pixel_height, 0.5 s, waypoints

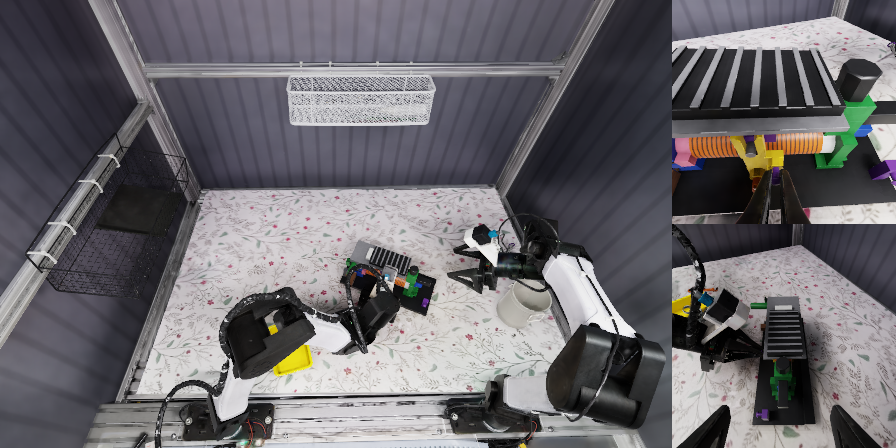R 290 663 420, -81 46 36, 41 0 91, 75. L 140 804 427, 40 41 82, 90 0 -44, 9. Camera 872, 0 78 63, 100 0 0

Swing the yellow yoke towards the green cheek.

R457263208499500500499 L391294054514503537491
